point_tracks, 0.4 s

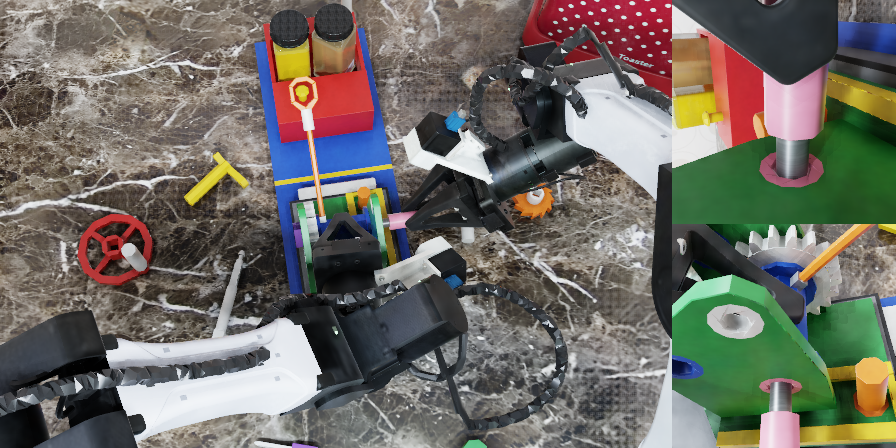R 87 -11 829, -83 43 35, -16 -79 59, 16. L 8 10 825, -7 -64 77, 9 76 64, 25. Camera 853, -1 -36 -93
0: (519.3, 163.4, 0.788)
1: (420.7, 227.4, 0.819)
2: (413.4, 201.4, 0.840)
10: (353.7, 315.5, 0.733)
11: (345.7, 249.3, 0.839)
12: (342.1, 217.6, 0.810)

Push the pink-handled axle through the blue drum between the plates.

0: (503.2, 165.8, 0.786)
1: (403.0, 223.5, 0.821)
2: (398.9, 208.7, 0.832)
10: (353.7, 315.7, 0.732)
11: (345.6, 248.4, 0.838)
12: (342.2, 218.7, 0.811)
